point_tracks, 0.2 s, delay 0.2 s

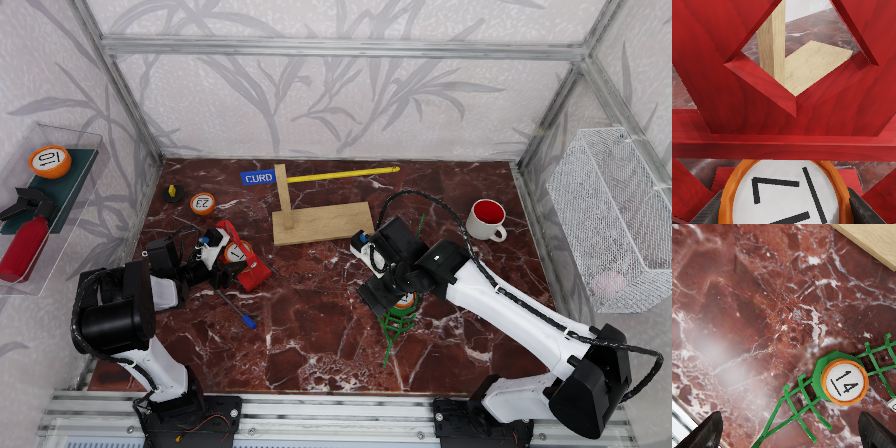R 88 130 839, -29 27 92, 72 -57 40, 87. L -250 77 1005, 69 -32 65, 68 61 -42, 68. Camera 945, 1 -57 -82
0: (403.9, 277.6, 0.729)
1: (360.2, 302.5, 0.818)
2: (395.1, 270.2, 0.860)
10: (192.3, 274.1, 0.927)
11: (246.6, 266.3, 0.986)
12: (226.6, 243.9, 1.023)

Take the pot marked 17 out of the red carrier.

0: (403.9, 277.6, 0.729)
1: (360.2, 302.6, 0.818)
2: (395.1, 270.1, 0.860)
10: (189.9, 270.5, 0.911)
11: (244.1, 261.3, 0.973)
12: (226.0, 241.1, 1.005)
